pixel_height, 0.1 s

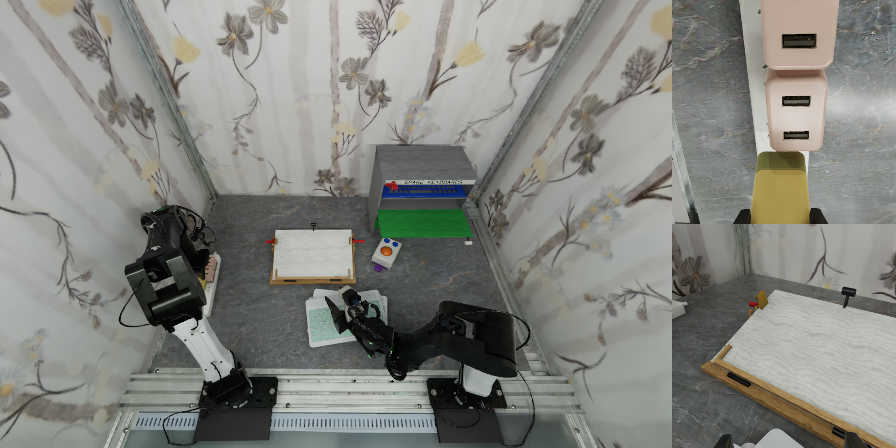R 12 747 333, -58 11 81, 81 0 58, 49. L -416 771 404, -1 99 -13, 100 2 8, 26. Camera 878, 1 78 63, 100 -2 0

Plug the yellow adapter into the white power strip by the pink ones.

R336296131500500500501 L201278096498498498474
